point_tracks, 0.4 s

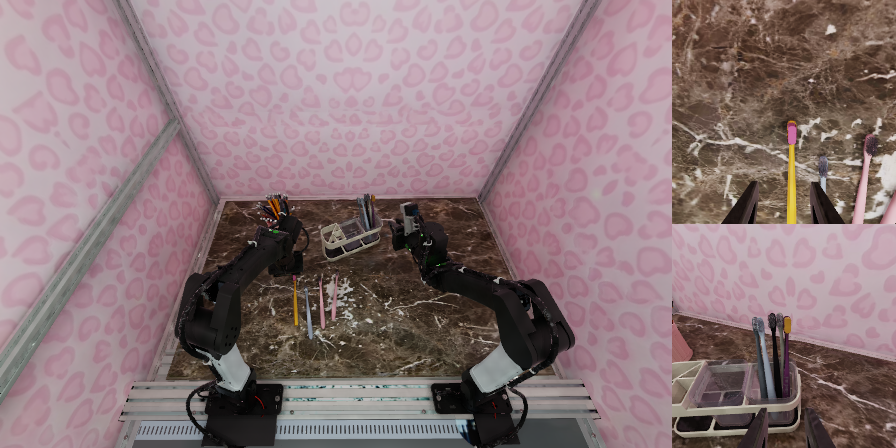R 188 -5 896, -39 -55 74, 92 -28 27, 25. L -152 154 910, -1 45 89, 99 -9 6, 35. Camera 889, -1 -63 -77
0: (416.9, 245.2, 0.808)
1: (388.4, 224.4, 0.890)
2: (400.5, 220.5, 0.902)
10: (283.8, 258.6, 0.803)
11: (297.8, 270.3, 0.912)
12: (281.0, 272.0, 0.909)

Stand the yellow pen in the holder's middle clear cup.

0: (448.6, 266.9, 0.728)
1: (412.7, 247.6, 0.827)
2: (437.3, 242.2, 0.841)
10: (288.1, 259.7, 0.844)
11: (301.2, 283.6, 0.924)
12: (284.7, 285.3, 0.920)
